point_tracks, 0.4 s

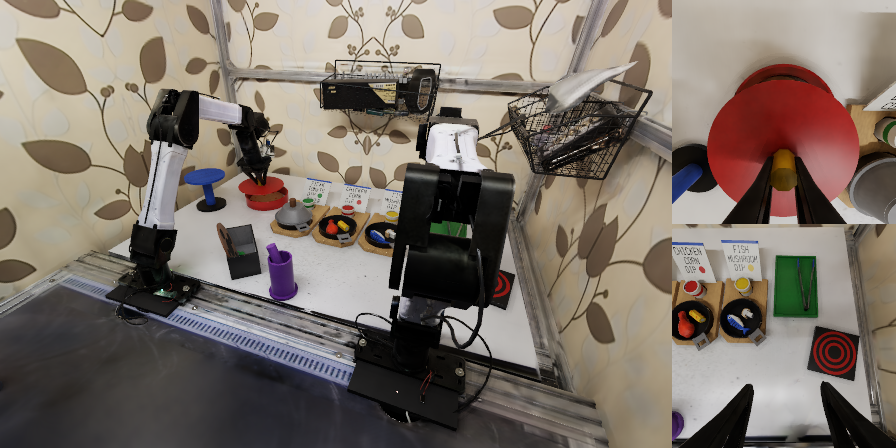R 217 -29 687, 20 43 88, 94 18 -30, 68. L -269 -152 1097, 8 71 70, 94 19 -30, 22. Camera 533, 0 -85 -52
0: (438.8, 181.0, 0.582)
1: (413.6, 207.6, 0.701)
2: (454.4, 214.2, 0.674)
10: (251.1, 151.7, 1.013)
11: (265.5, 182.0, 1.091)
12: (255.3, 180.3, 1.104)

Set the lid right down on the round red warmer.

0: (438.7, 181.2, 0.582)
1: (413.5, 207.7, 0.701)
2: (454.4, 214.4, 0.674)
10: (250.5, 151.2, 1.011)
11: (264.0, 181.5, 1.089)
12: (256.4, 180.3, 1.099)
